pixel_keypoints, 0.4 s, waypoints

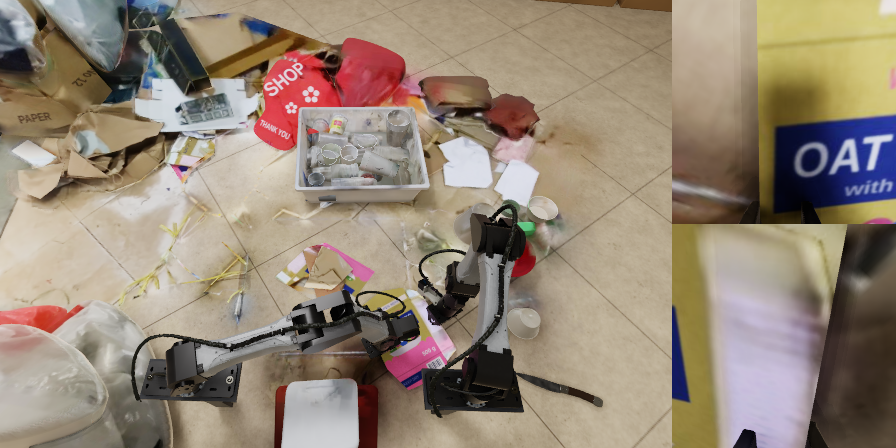R 318 310 1215, -18 60 78, 84 -31 43, 26. L 137 378 1169, 7 44 89, 90 -42 13, 22. Camera 1217, 0 -53 -85

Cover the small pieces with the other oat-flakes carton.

R609612493587640491595634490 L547658481557661481542672484
